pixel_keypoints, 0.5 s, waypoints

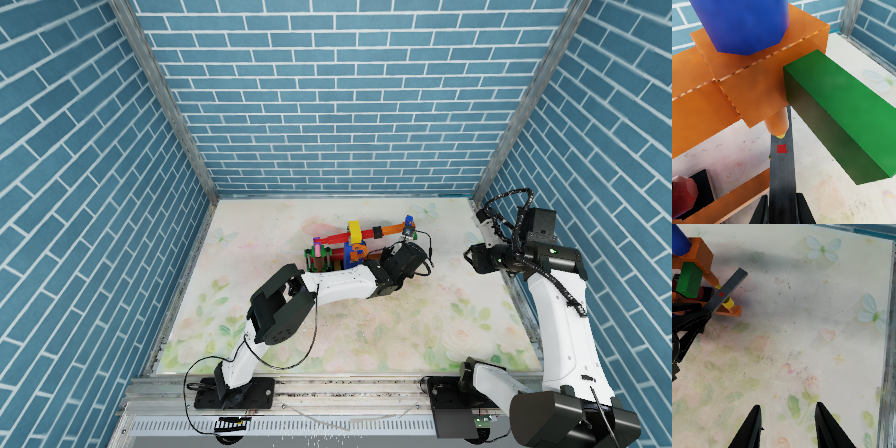R 359 79 716, -14 5 99, 97 -18 15, 34. L 205 86 852, 35 -29 89, 92 29 -26, 17. Camera 861, -1 -64 -77

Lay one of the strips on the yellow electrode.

R671550500626548499647541500 L560566503568543505562539500
